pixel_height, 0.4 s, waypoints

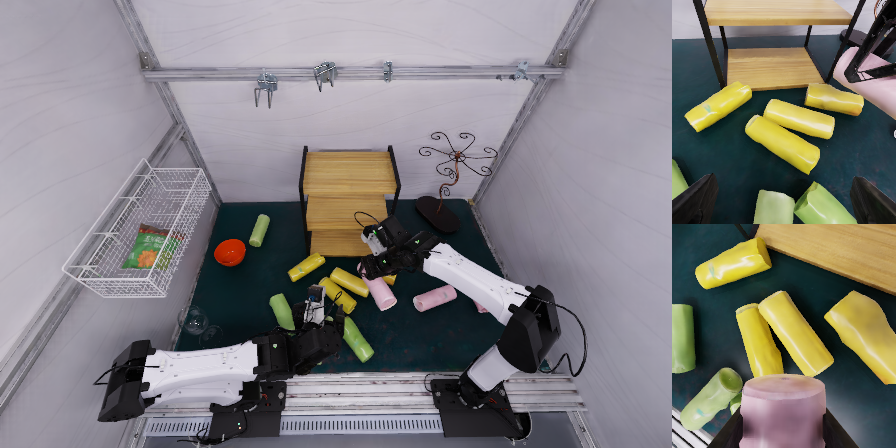R 92 712 430, -42 87 27, 87 29 41, 45. L -36 709 316, 25 41 88, 97 -9 -24, 88. Camera 892, -1 76 65, 100 1 0

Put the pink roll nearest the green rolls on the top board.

R357260211493544512455 L330308210503497499500
